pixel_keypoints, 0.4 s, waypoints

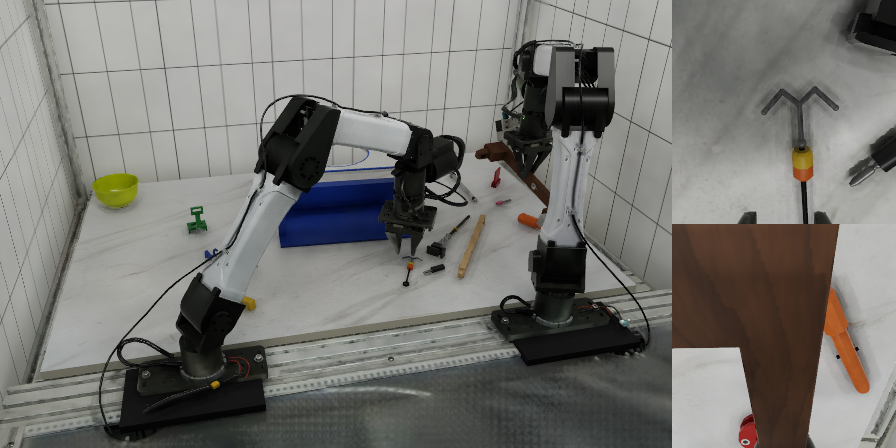R 408 -110 1298, 0 87 49, 94 -17 31, 12. L 140 49 1208, 3 80 59, 95 16 -27, 24. Camera 685, 0 -87 -49

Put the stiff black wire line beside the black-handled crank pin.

R698344500685424501693423499 L572449491584527492558522493
